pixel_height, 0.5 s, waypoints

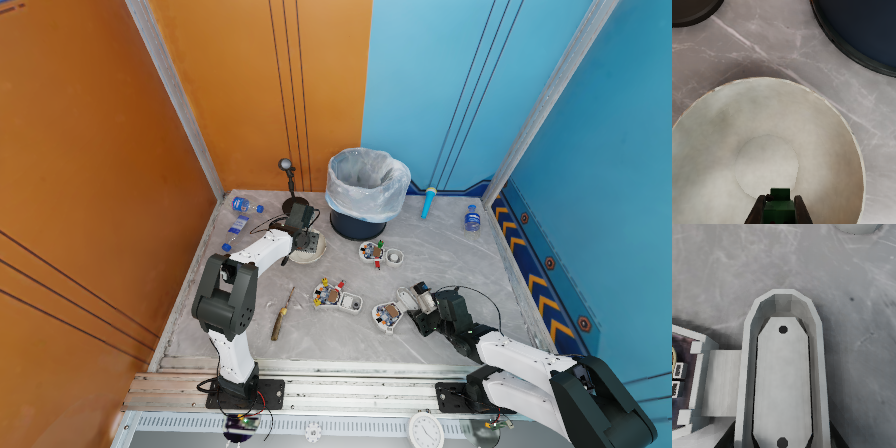R 264 850 352, -34 72 60, 86 -1 51, 42. L -89 777 562, 12 84 53, 97 0 -22, 15. Camera 865, 1 77 64, 100 -1 0

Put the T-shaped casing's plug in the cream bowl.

R417314006495499497458 L307241091501500500485
